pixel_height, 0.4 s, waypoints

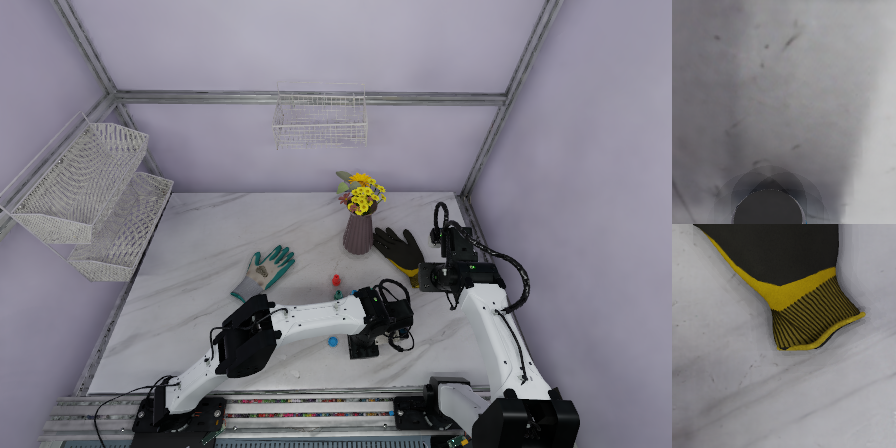R 250 699 404, -1 87 50, 100 0 1, 40. L 67 835 282, -6 99 10, 10 11 -99, 49. Camera 866, 1 77 64, 100 -1 0

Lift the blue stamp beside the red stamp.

R431277167500500500499 L360344017501500497501
